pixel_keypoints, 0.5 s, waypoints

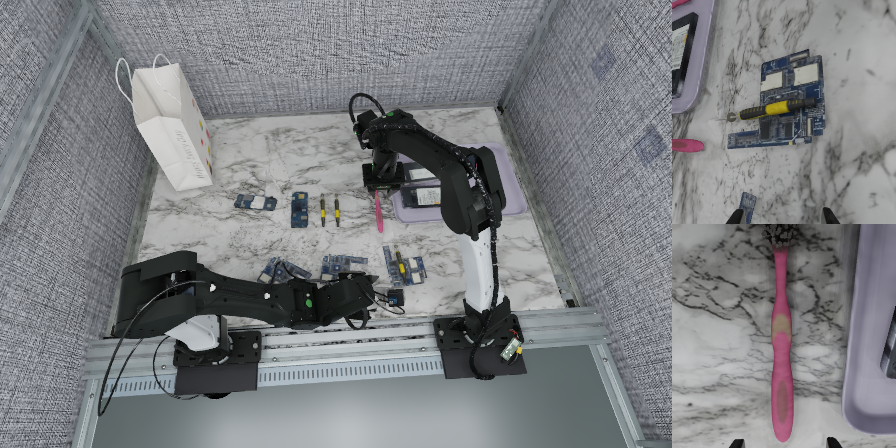R 121 -84 979, 4 50 87, 100 -6 -1, 35. L 90 141 836, 62 -13 77, 14 99 6, 33. Camera 902, -2 -48 -88

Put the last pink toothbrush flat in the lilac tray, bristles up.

R546429552530467548553465550 L508614500540610500537573500
